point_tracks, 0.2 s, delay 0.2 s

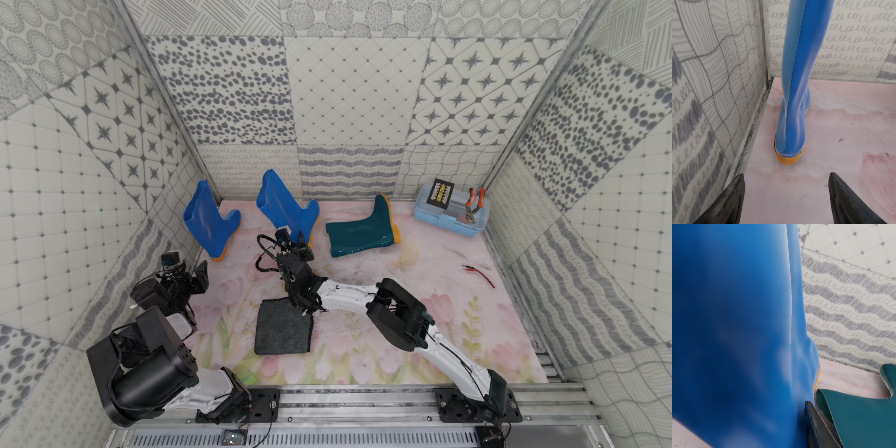R -131 41 819, -9 -73 68, 96 -25 -14, 30. L -437 129 759, -10 -57 82, 99 -8 7, 61. Camera 801, 1 -63 -77
0: (295.7, 267.0, 0.738)
1: (289.6, 238.1, 0.823)
2: (303.6, 234.6, 0.816)
10: (177.5, 297.5, 0.661)
11: (207.6, 264.7, 0.762)
12: (180.4, 267.1, 0.756)

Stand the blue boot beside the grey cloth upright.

0: (285.8, 272.2, 0.772)
1: (284.9, 242.2, 0.852)
2: (290.7, 241.7, 0.852)
10: (177.5, 297.6, 0.661)
11: (207.9, 264.7, 0.762)
12: (180.2, 267.1, 0.756)
